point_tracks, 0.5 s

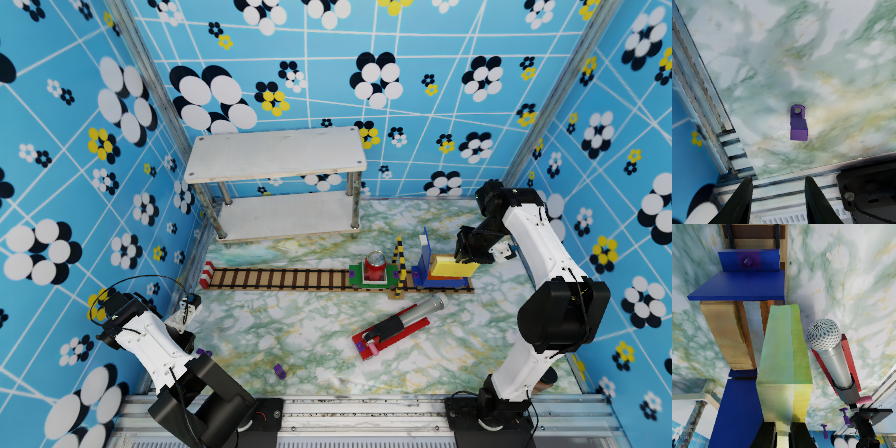R 333 100 827, -25 61 75, -2 78 -63, 11. L -382 308 759, -1 52 85, 95 27 -15, 40. Camera 894, -1 -64 -77
0: (486.0, 235.4, 0.737)
1: (457.2, 256.1, 0.837)
2: (459.8, 265.8, 0.817)
10: (159.7, 337.7, 0.657)
11: (193.4, 351.4, 0.755)
12: (172.4, 343.6, 0.764)

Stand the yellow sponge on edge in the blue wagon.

0: (486.0, 235.4, 0.737)
1: (457.6, 257.8, 0.833)
2: (459.4, 264.1, 0.821)
10: (164.5, 339.5, 0.661)
11: (199.7, 353.6, 0.756)
12: (180.1, 345.6, 0.769)
